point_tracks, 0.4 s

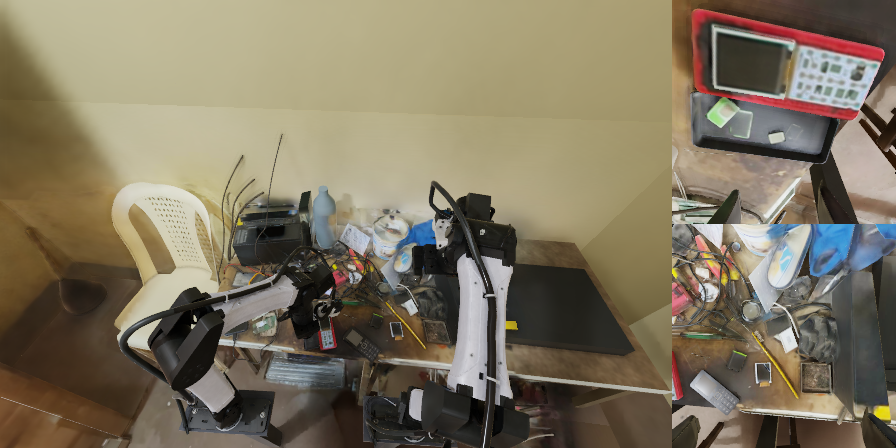R 238 102 641, 1 31 95, 100 3 -2, 92. L -90 308 785, 0 70 71, 38 66 -65, 42. Camera 845, -2 -69 -72
0: (455.5, 257.1, 0.527)
1: (411.5, 265.9, 0.642)
2: (458.3, 267.3, 0.640)
10: (301.7, 309.3, 0.700)
11: (308.7, 338.6, 0.765)
12: (302.2, 319.2, 0.806)

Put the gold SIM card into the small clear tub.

10: (302.9, 312.5, 0.713)
11: (309.3, 341.2, 0.777)
12: (303.5, 322.1, 0.818)
